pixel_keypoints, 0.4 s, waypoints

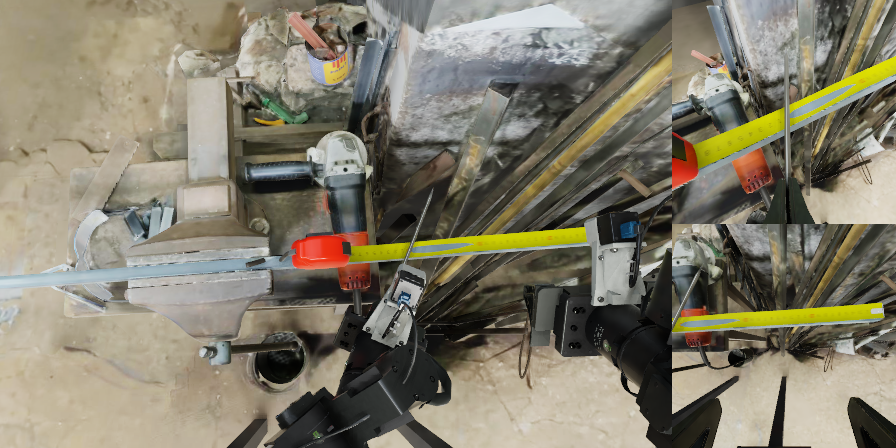R 271 80 600, -6 -25 97, 100 -2 5, 92. L 76 94 684, 30 -61 74, 92 38 -6, 4. Camera 896, 2 -24 -97

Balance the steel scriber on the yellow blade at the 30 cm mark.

R794675500685605500778600500 L534715507561612508548603507
